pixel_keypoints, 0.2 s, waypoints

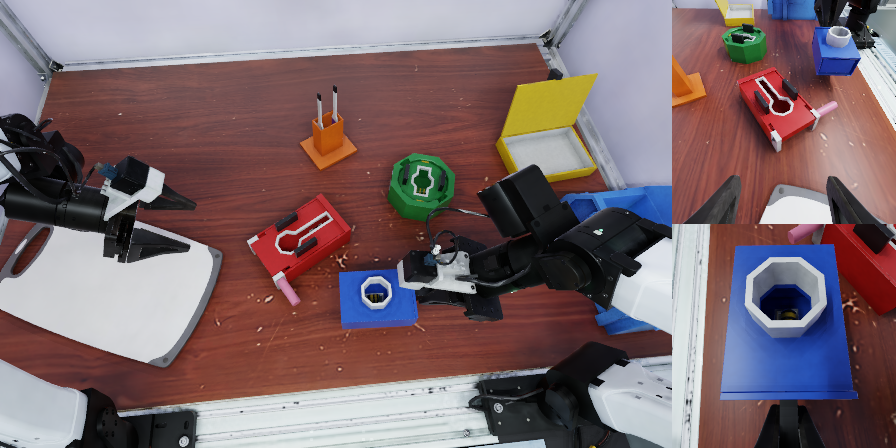R 129 100 548, -60 38 70, -4 -89 45, 10. L -216 3 545, 88 19 44, 5 88 -48, 63. Camera 617, 0 -44 -90

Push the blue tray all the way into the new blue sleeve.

R651571548579618538577597528 L251476496344547492353466498
